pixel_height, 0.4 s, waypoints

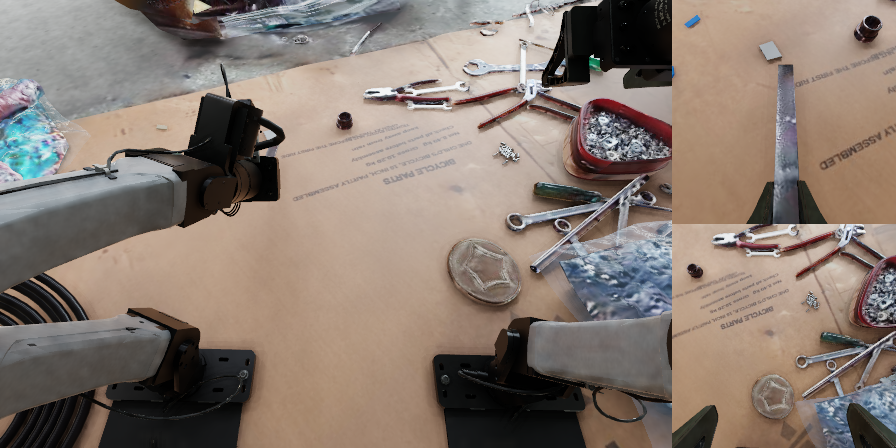R 284 242 342, -1 88 48, 100 1 1, 92. L -129 468 386, 7 74 67, 100 -6 -4, 18. Camera 549, 0 85 53, 100 0 0

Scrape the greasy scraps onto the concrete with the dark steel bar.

R593077308500500500500 L255179076499495504482
